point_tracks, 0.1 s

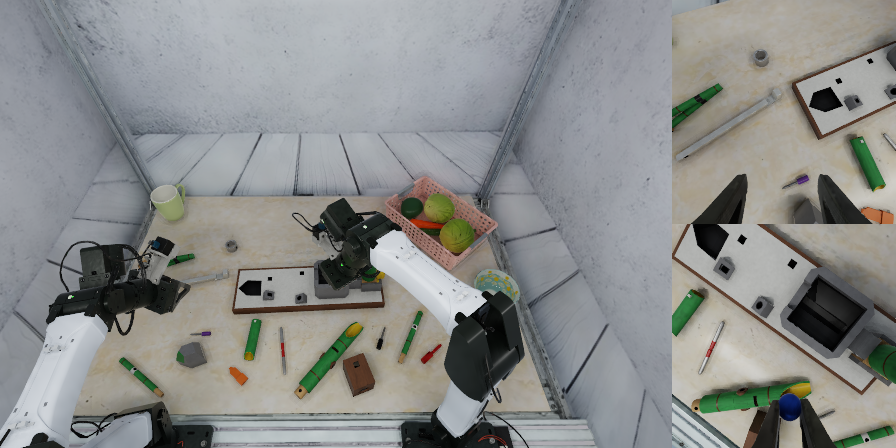R -1 127 811, -28 46 85, 78 -40 47, 15. L -365 139 792, 25 1 97, 93 28 -24, 53. Camera 881, 0 -65 -76
0: (351.9, 259.5, 0.709)
1: (329.7, 282.1, 0.803)
2: (341.3, 275.0, 0.819)
10: (133.2, 295.0, 0.676)
11: (189.1, 290.1, 0.783)
12: (163.0, 279.9, 0.801)

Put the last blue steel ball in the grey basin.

0: (341.5, 250.9, 0.731)
1: (326.6, 271.8, 0.831)
2: (333.9, 268.7, 0.839)
10: (133.2, 295.1, 0.676)
11: (189.1, 290.1, 0.784)
12: (163.1, 280.0, 0.801)
